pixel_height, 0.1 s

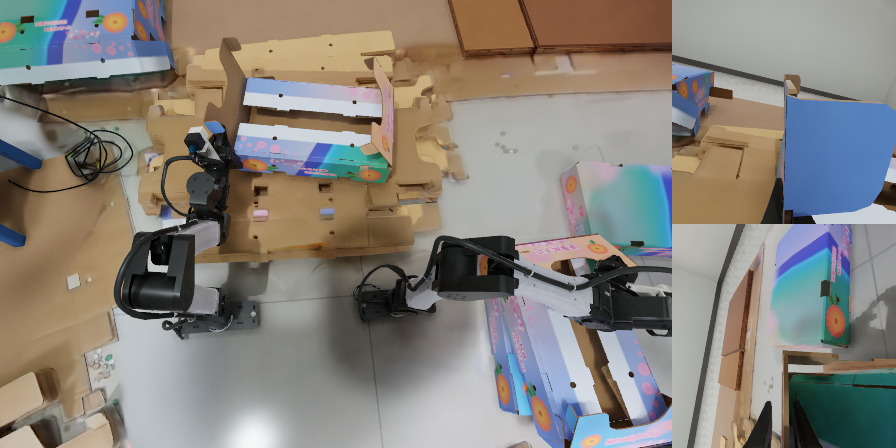R 628 780 219, 61 41 68, 8 82 -57, 13. L -253 772 537, 3 -15 99, 97 -25 -6, 3. Camera 1017, 3 93 36, 100 -3 0

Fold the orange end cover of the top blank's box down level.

R614263237500500499505 L221130245500500500497
